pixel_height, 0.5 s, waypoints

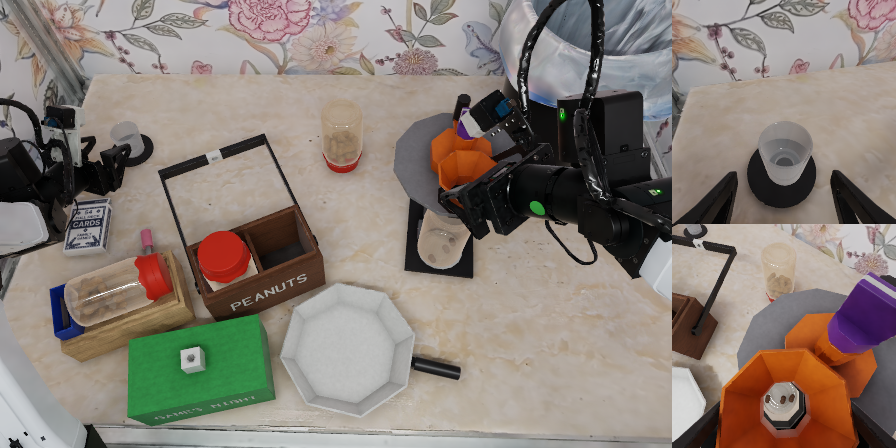R 166 502 356, -45 66 60, 79 -1 61, 84. L -420 646 544, 28 31 91, 96 0 -29, 70. Camera 710, -2 86 51, 100 2 0

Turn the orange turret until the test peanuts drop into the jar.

R469175217502496503499 L107147063500500500500
